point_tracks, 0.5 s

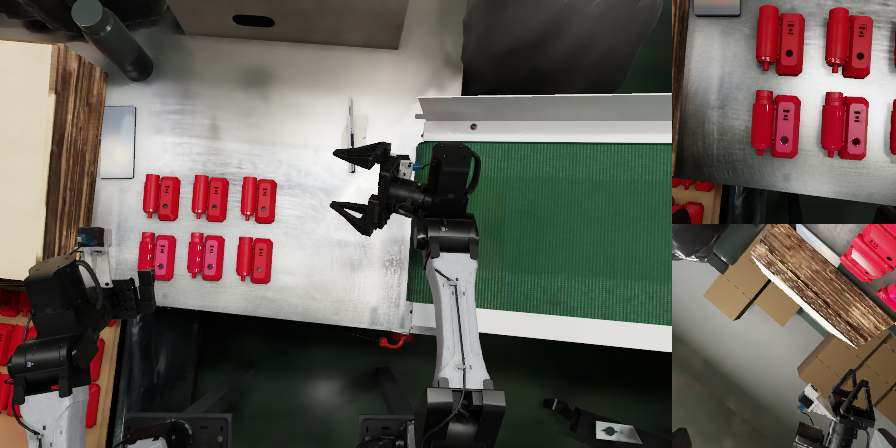R 5 -70 853, -92 -26 28, -6 83 56, 94. L -355 85 878, -1 -34 94, 100 -2 1, 94. Camera 1083, -1 -12 -99
0: (410.9, 198.9, 0.820)
1: (341.7, 148.7, 0.822)
2: (337.1, 210.2, 0.885)
10: (91.9, 311.1, 0.766)
11: (156.5, 274.5, 0.879)
12: (87.9, 276.0, 0.878)

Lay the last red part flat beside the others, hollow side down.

0: (410.9, 199.0, 0.820)
1: (341.7, 148.6, 0.821)
2: (337.1, 210.3, 0.886)
10: (89.3, 321.8, 0.754)
11: (157.4, 286.7, 0.868)
12: (88.0, 286.3, 0.869)
